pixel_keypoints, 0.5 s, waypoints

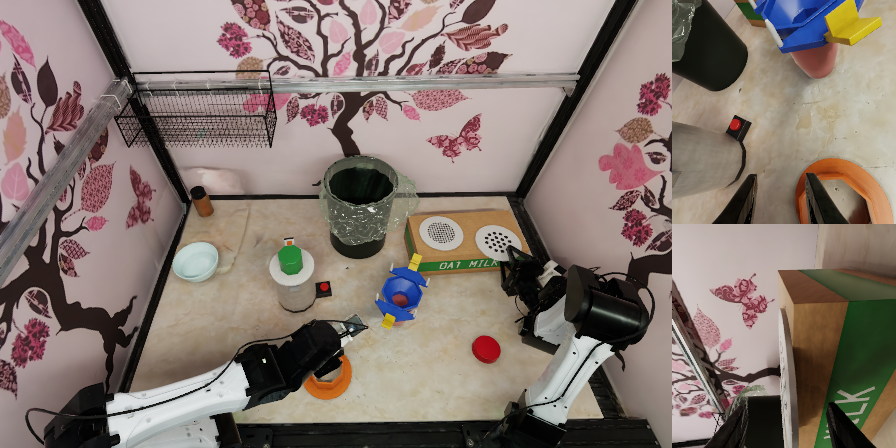R 465 89 967, -17 -69 70, 1 71 70, 54. L -7 241 791, 40 -10 91, 55 82 -15, 36. Camera 905, -1 -65 -76

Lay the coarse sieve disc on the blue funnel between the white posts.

R695604500675536503666561497 L440731506481733485465703510
